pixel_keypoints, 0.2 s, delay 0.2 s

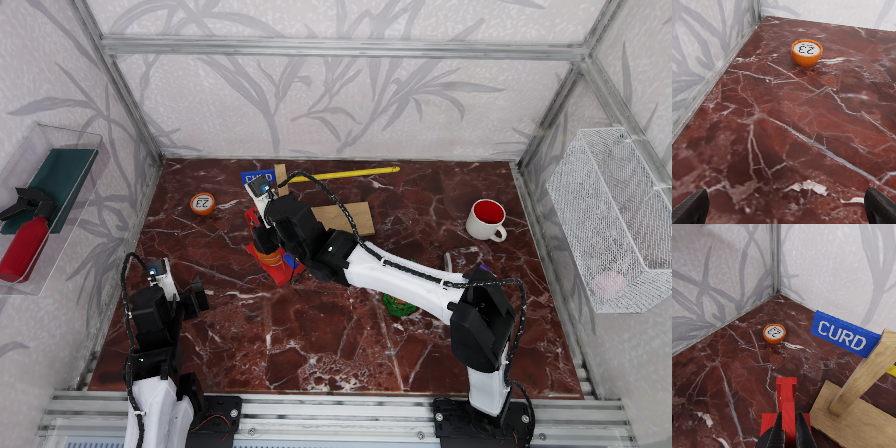R -157 -22 832, -61 -36 71, 75 -55 36, 7. L -358 141 897, -21 -42 88, 97 -20 14, 96. Camera 945, 1 -57 -82

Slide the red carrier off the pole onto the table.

R429527561400497556407489552 L333644500368584500313602499
